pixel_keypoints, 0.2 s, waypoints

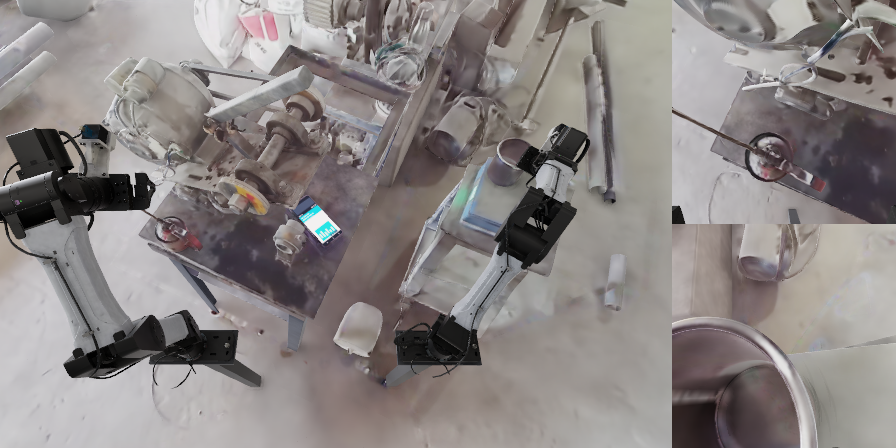R 572 -183 1087, 18 -25 95, 87 50 -3, 39. L -414 -71 730, 0 -18 98, 100 0 0, 95. Camera 978, 1 -48 -88

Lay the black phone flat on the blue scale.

R715413441690396447711414445
